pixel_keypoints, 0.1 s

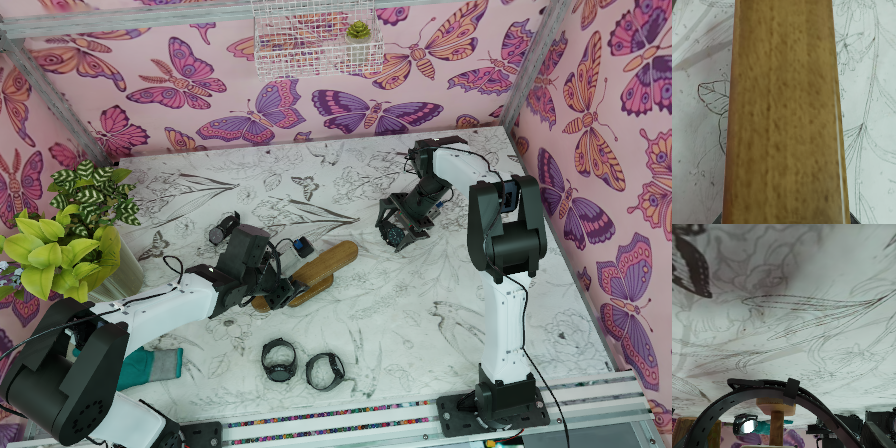R 122 27 929, -51 67 54, 53 74 -42, 74. L -80 118 867, 58 10 81, 53 71 -47, 49. Camera 865, -2 -54 -84

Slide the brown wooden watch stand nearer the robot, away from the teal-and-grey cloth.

R579465492532497484553542490 L422584500470600502456566498
